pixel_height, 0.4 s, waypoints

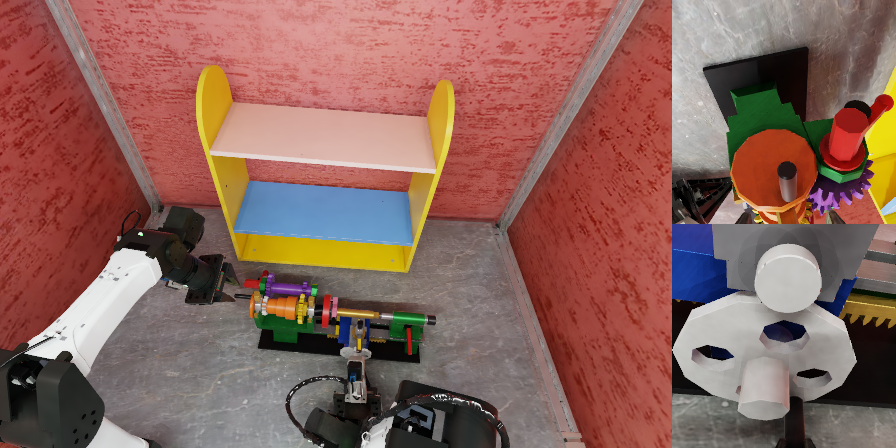R 86 856 284, 16 34 93, 98 -19 -10, 9. L -209 688 400, 45 88 17, 11 -24 96, 35. Camera 882, 2 75 66, 100 -3 0

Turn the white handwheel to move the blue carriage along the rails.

R353372023497498506491 L232292194500500500501
